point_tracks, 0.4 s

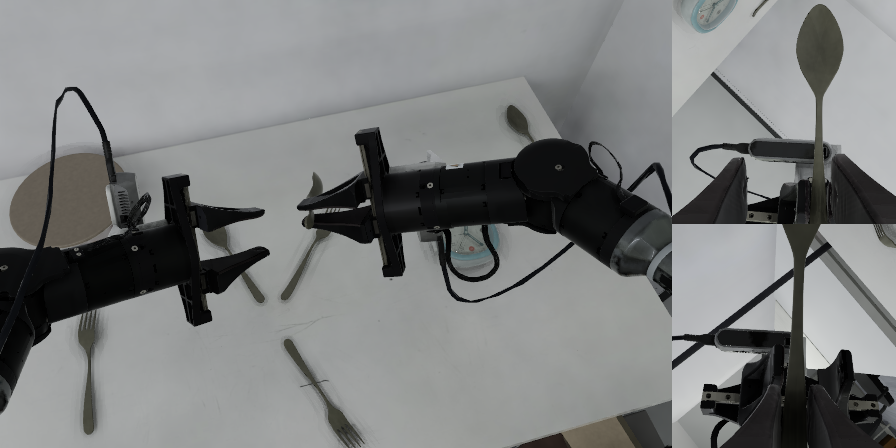R -21 -12 568, -94 9 34, 21 92 33, 10. L -86 10 581, 80 -22 55, -10 -96 -25, 35. Camera 770, 0 -53 -85
0: (435.9, 198.5, 0.527)
1: (311.8, 197.3, 0.563)
2: (318.5, 225.4, 0.573)
10: (132.9, 265.6, 0.515)
11: (247.5, 208.1, 0.574)
12: (254.7, 259.9, 0.588)

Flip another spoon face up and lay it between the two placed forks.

0: (425.5, 200.8, 0.536)
1: (303.1, 204.5, 0.568)
2: (307.0, 223.7, 0.573)
10: (131.9, 261.7, 0.516)
11: (244.8, 199.9, 0.573)
12: (255.5, 251.9, 0.586)
